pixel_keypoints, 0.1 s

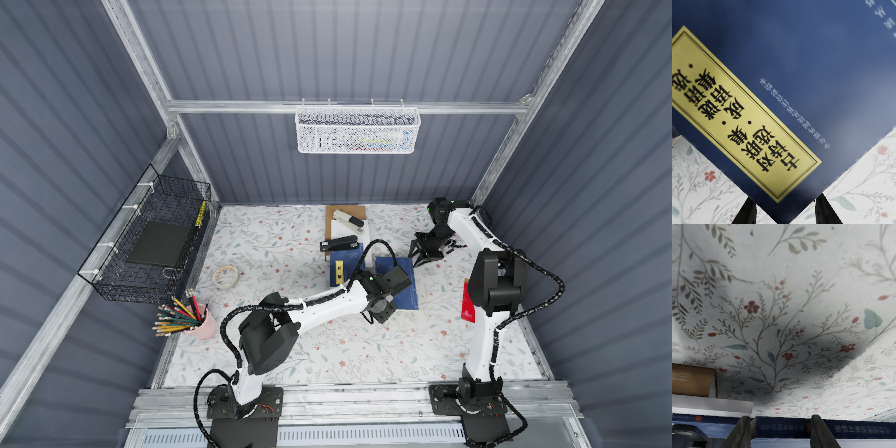R 267 124 936, -39 66 64, 27 75 -61, 33. L 132 254 841, 23 41 88, 67 59 -45, 35. Camera 913, 0 -63 -78

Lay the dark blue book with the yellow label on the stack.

R587524487563557469568571469 L532597477547609483536594479
